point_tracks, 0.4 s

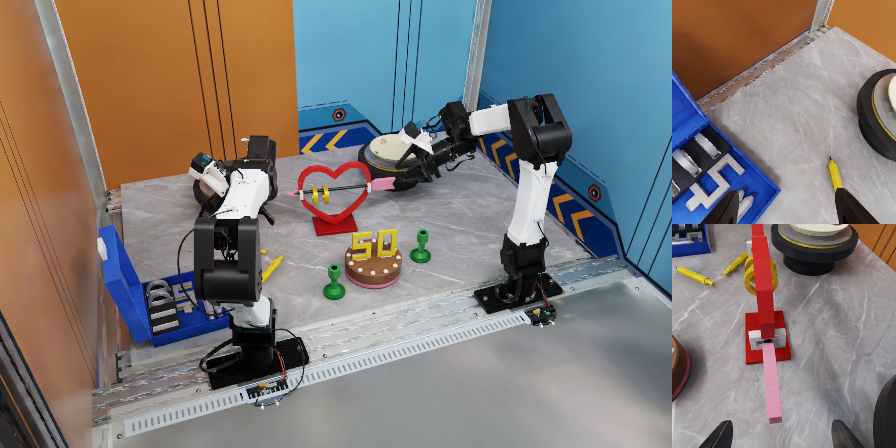R 168 -133 1461, -87 41 28, -5 -63 77, 60. L -267 -33 1227, -69 20 70, 46 -62 64, 61. Camera 920, 0 -80 -60
0: (444.6, 151.4, 1.428)
1: (403.6, 181.1, 1.430)
2: (399.2, 163.4, 1.492)
10: (244.1, 195.5, 1.143)
11: (222.9, 197.5, 1.252)
12: (200.5, 220.0, 1.201)

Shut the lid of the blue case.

0: (446.8, 150.0, 1.420)
1: (405.7, 180.0, 1.422)
2: (400.8, 162.0, 1.483)
10: (203.0, 191.6, 1.106)
11: (171.5, 208.0, 1.196)
12: (159.1, 236.7, 1.126)
